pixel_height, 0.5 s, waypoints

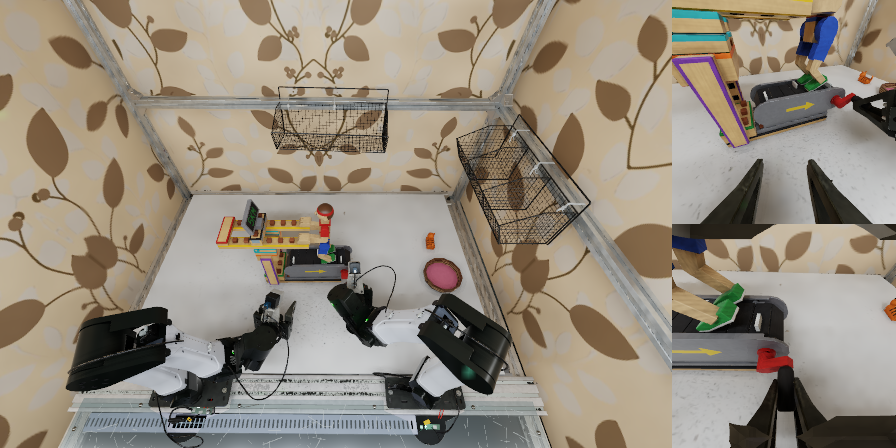R 50 791 400, -1 50 87, 100 -1 2, 16. L -148 770 328, 31 28 91, 94 1 -33, 48. Camera 867, 0 78 63, 100 0 0

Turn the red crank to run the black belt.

R353282077501500501484 L286302097500500500499
